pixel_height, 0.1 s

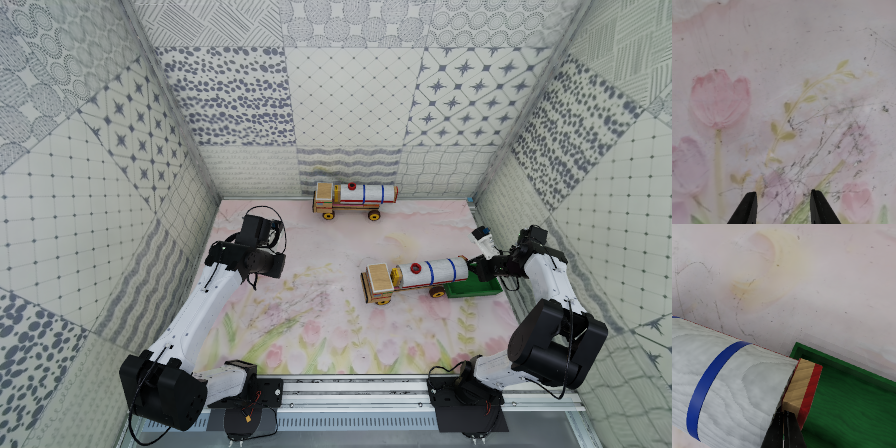R 417 743 436, -42 78 47, 86 18 47, 0. L -174 690 408, 14 88 46, 96 -1 -27, 33. Camera 894, 0 78 63, 100 0 0

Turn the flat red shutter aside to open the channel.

R468260154502501496500 L275264204500500500501
